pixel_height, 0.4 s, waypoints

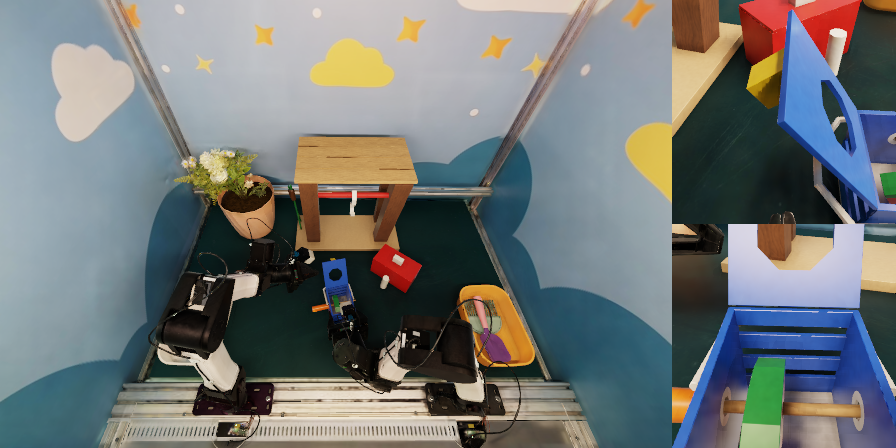R 40 835 330, -25 27 93, 97 1 26, 74. L -50 781 439, 89 38 25, 27 0 -96, 0. Camera 884, 2 77 64, 100 -2 0

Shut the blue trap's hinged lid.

R343313049500499500483 L318272103499500500500
